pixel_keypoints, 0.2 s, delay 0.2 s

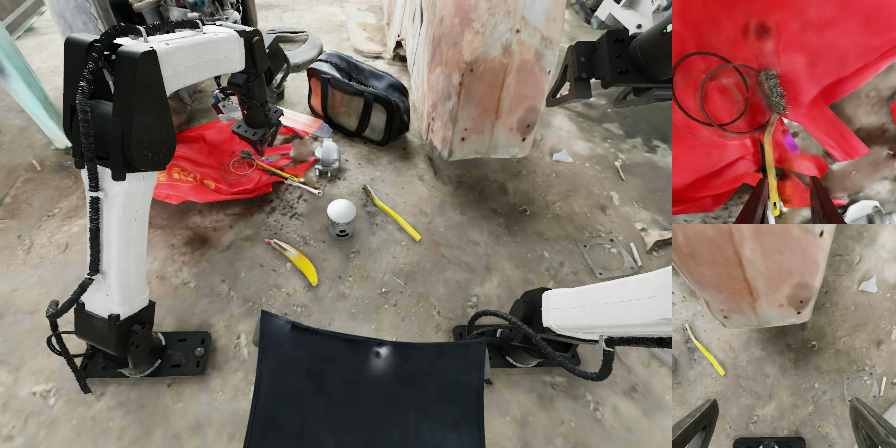R 351 -174 423, -2 12 99, 100 1 2, 93. L -167 -178 708, -5 46 89, 48 -77 42, 30. Camera 560, 1 -53 -84

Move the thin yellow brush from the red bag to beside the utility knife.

R857209469713301478796304480 L422334511436386509422408500
